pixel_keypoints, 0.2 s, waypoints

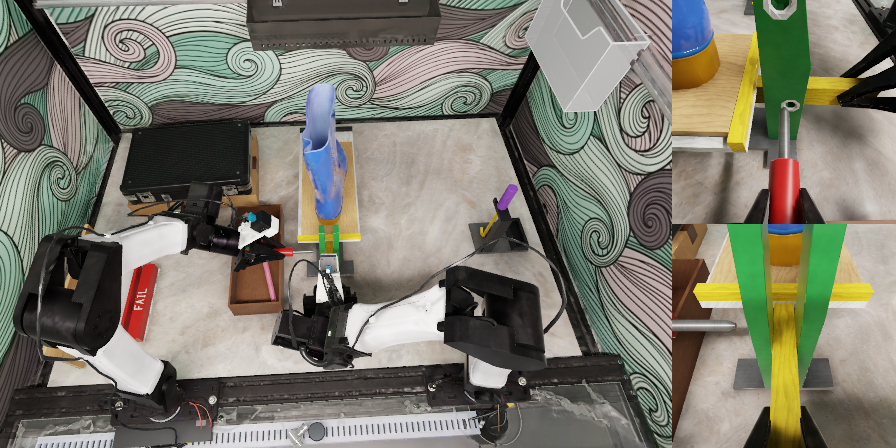R -12 119 830, -1 -50 86, 100 -3 0, 16. L -122 60 848, 88 23 42, 4 84 -54, 18. Camera 853, -1 -52 -85

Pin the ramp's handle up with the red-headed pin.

R494636473489579480499579480 L382508460440534464441521453
